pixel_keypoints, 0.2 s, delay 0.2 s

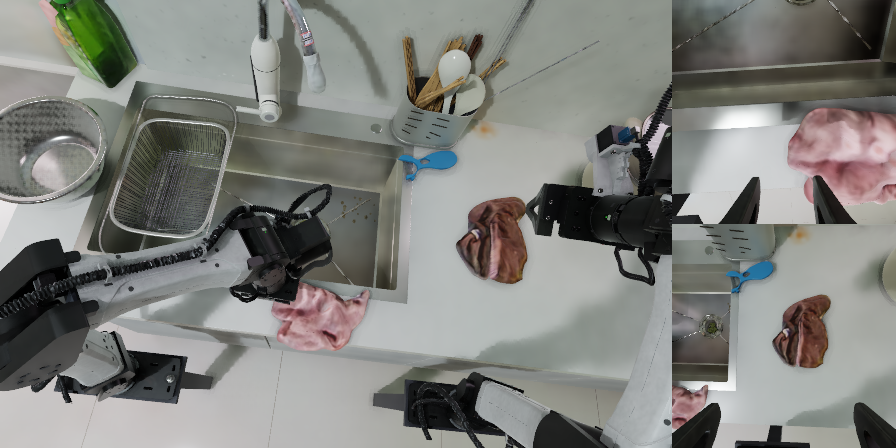R 332 -16 601, -6 -10 99, 99 13 7, 94. L -118 118 761, -8 35 93, 98 18 1, 37. Camera 819, 10 -37 -92

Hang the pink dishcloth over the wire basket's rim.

L430576505448606503420598501
